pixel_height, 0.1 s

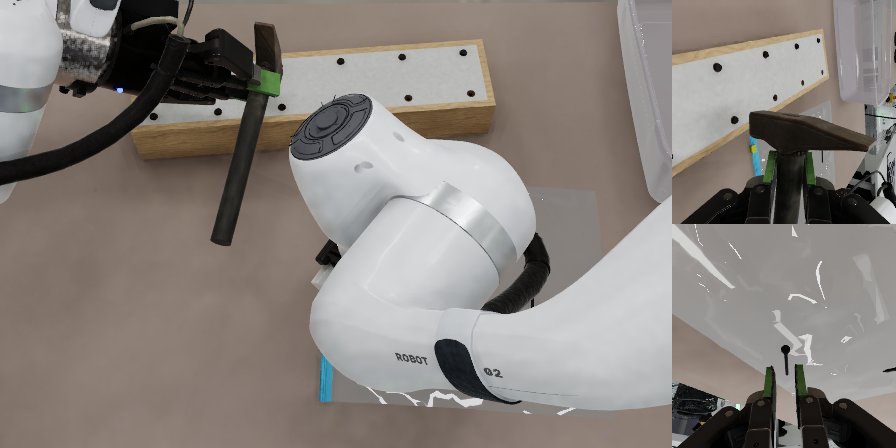R 130 825 258, 39 89 -24, 51 0 86, 17. L -73 717 512, 82 56 12, 58 -80 -18, 22. Camera 854, 0 89 45, 100 0 0

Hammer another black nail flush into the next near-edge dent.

R463367020500500500501 L261088138500500500478
